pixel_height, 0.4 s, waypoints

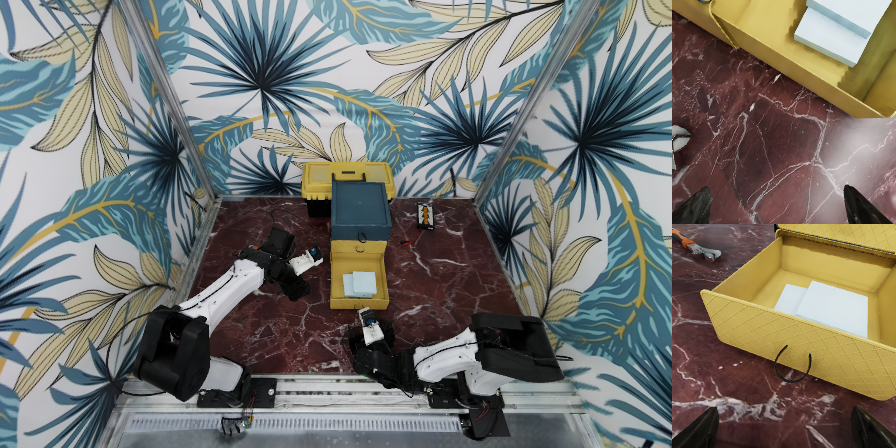R 102 827 302, -28 43 86, 93 -9 35, 84. L -87 770 411, 38 88 27, 52 3 -85, 82. Camera 877, 2 77 64, 100 -2 0

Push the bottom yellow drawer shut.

R358301056507506509499 L302281107500500500499
